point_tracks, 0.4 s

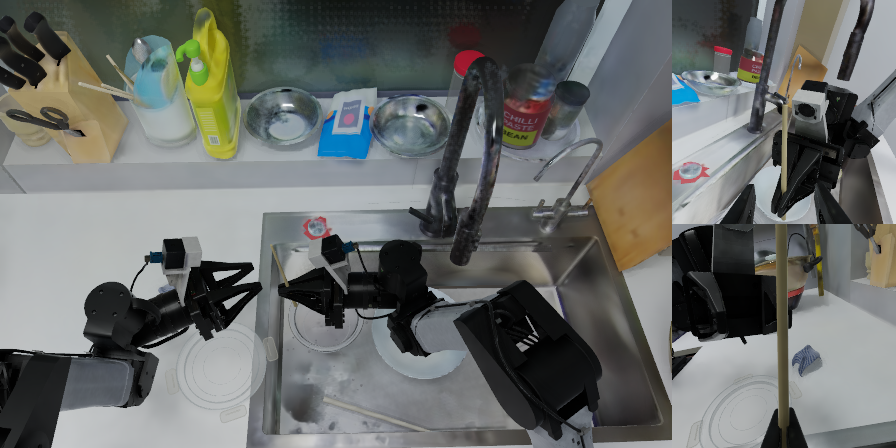R -78 103 812, -100 1 3, 2 -72 69, 4. L -127 80 758, 91 -38 19, 40 60 -70, 41. Camera 858, 0 -54 -84
0: (363.2, 290.0, 0.808)
1: (285.6, 296.6, 0.803)
2: (286.9, 284.0, 0.820)
10: (169.5, 312.5, 0.735)
11: (255.2, 293.1, 0.737)
12: (243.4, 265.0, 0.780)

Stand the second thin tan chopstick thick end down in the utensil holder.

0: (363.2, 290.0, 0.808)
1: (285.7, 295.5, 0.805)
2: (286.7, 285.1, 0.819)
10: (200.8, 298.0, 0.746)
11: (285.4, 279.2, 0.748)
12: (271.7, 251.7, 0.791)
